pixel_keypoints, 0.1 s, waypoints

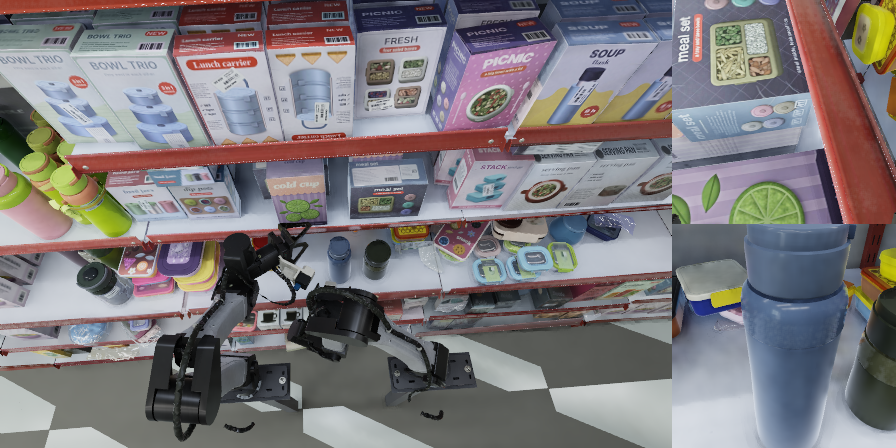R -7 193 1072, 13 -72 68, 99 9 -10, 92. L -79 31 906, 78 -45 44, -14 55 82, 93. Camera 1181, -2 -50 -87

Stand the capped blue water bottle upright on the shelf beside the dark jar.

R491651490477590487518598486 L428554499467534496471501504
